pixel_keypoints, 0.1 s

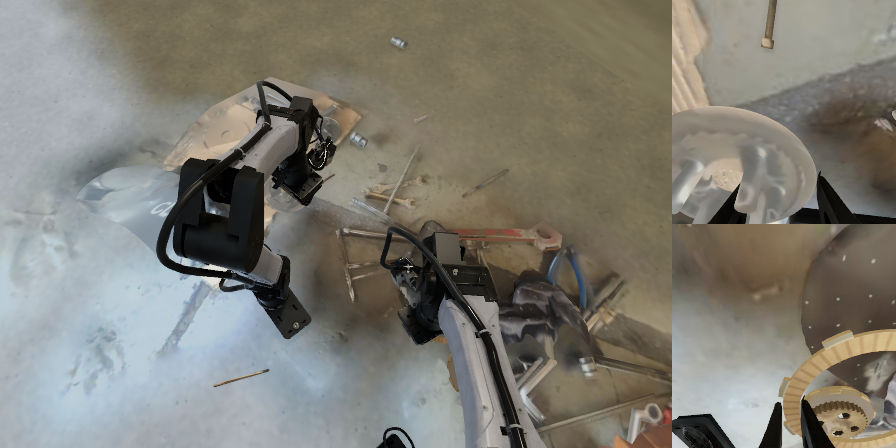R 166 195 700, 2 46 89, 88 -43 20, 12. L -85 -66 833, 0 41 91, 76 59 -27, 47. Camera 812, 0 -40 -92

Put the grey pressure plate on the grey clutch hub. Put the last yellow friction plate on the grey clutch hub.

R616659460593677472602671468 L474429488484482491472459489
